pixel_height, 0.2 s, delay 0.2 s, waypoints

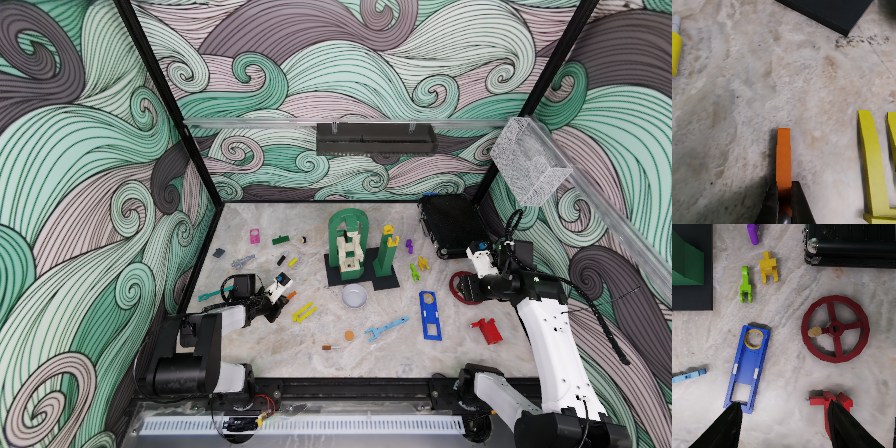R 377 697 362, -6 88 47, 99 0 14, 60. L -171 873 399, 50 72 49, 70 -1 -71, 10. Camera 887, 0 76 64, 100 0 0

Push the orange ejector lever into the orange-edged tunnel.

R471286190501500499500 L284297034501499500490
